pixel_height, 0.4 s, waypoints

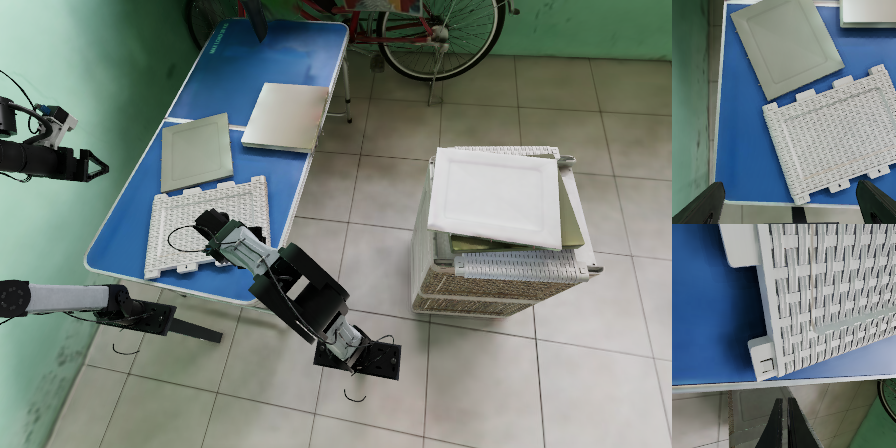R -277 800 327, -2 93 38, -4 -38 92, 6. L -622 558 440, 10 88 47, 98 -2 -18, 92. Camera 864, -8 90 44, 100 9 0

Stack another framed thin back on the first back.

R311222097544547490512 L086167306500500500500
